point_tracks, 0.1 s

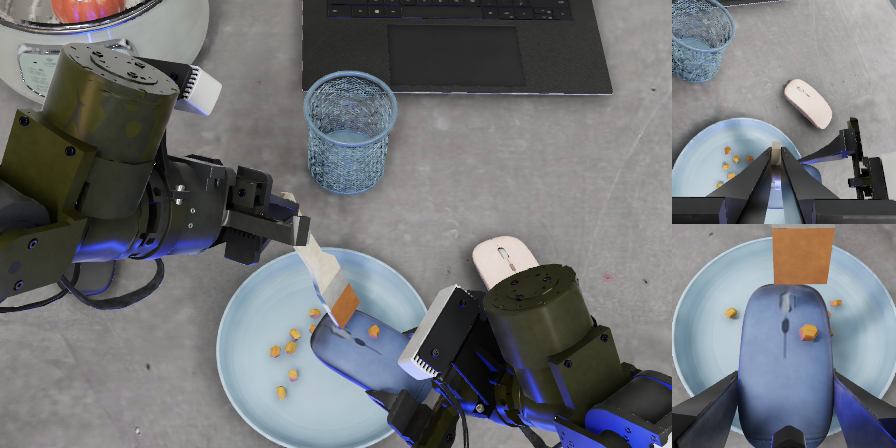R 50 121 701, -63 4 78, 52 -73 45, 56. L -38 -9 593, 61 -1 80, 78 22 -59, 4. Camera 727, 3 -51 -86
0: (508.3, 384.2, 0.608)
1: (373.3, 405.5, 0.684)
2: (417.1, 332.6, 0.718)
10: (150.8, 210.9, 0.497)
11: (295.7, 214.9, 0.586)
12: (270.3, 207.9, 0.600)

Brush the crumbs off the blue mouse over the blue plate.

0: (508.4, 384.4, 0.608)
1: (376.9, 399.5, 0.687)
2: (413.8, 338.1, 0.716)
10: (211.1, 207.9, 0.496)
11: (337.7, 224.5, 0.590)
12: (315.2, 219.7, 0.601)
